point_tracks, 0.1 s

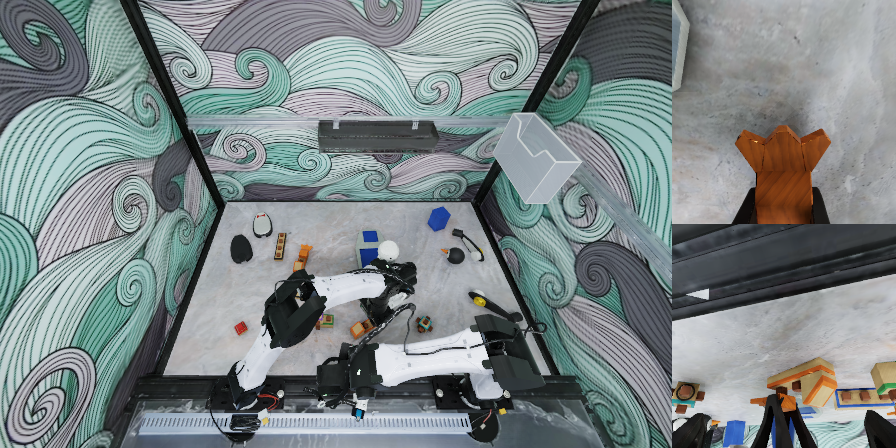R 84 358 732, 13 22 97, -96 -21 17, 95. L 118 292 840, -2 66 75, 51 65 -56, 29. Camera 869, 0 -66 -75
0: (366.4, 370.8, 0.615)
1: (388.6, 363.7, 0.722)
2: (346.4, 351.2, 0.742)
10: (379.7, 301.2, 0.750)
11: (379.1, 325.6, 0.826)
12: (369.7, 312.0, 0.854)

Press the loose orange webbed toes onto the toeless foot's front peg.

0: (366.4, 370.8, 0.616)
1: (388.6, 363.7, 0.722)
2: (346.4, 351.2, 0.742)
10: (379.8, 300.7, 0.750)
11: (376.4, 320.7, 0.835)
12: (372.5, 315.2, 0.846)
